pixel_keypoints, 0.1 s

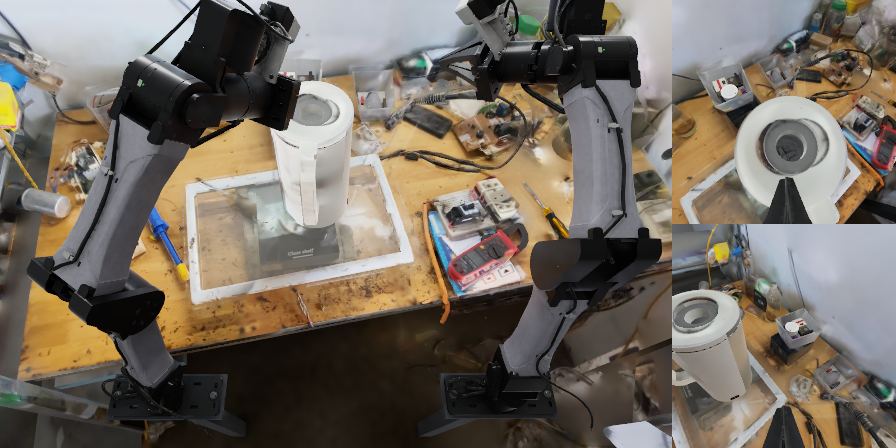R 177 -255 709, -77 -21 60, 48 -80 35, 0. L -72 -189 663, 38 -25 89, 89 38 -27, 0. Camera 903, 1 -49 -87

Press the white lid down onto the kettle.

R688259500608266500613254500 L383278462455279443446269445
